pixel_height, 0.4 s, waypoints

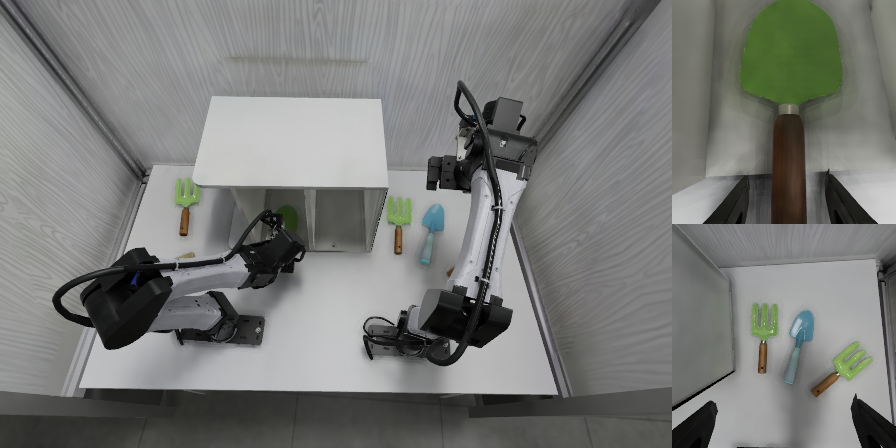R 260 600 445, 2 89 46, 100 1 -7, 92. L -137 880 405, 3 79 61, 100 1 -5, 50. Camera 904, 2 87 49, 100 -2 0

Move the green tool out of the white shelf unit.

R452181304 L280252025500502501460
